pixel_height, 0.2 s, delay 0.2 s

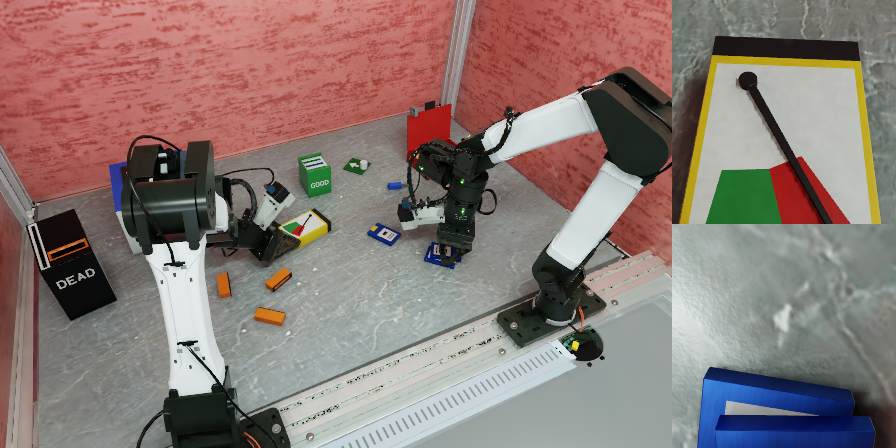R 220 679 677, -8 100 1, 20 0 98, 68. L -111 681 720, 65 55 52, 63 0 -78, 60. Camera 701, -1 67 74, 100 1 0

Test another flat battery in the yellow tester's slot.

R447248022501501499501 L286236020500500500491
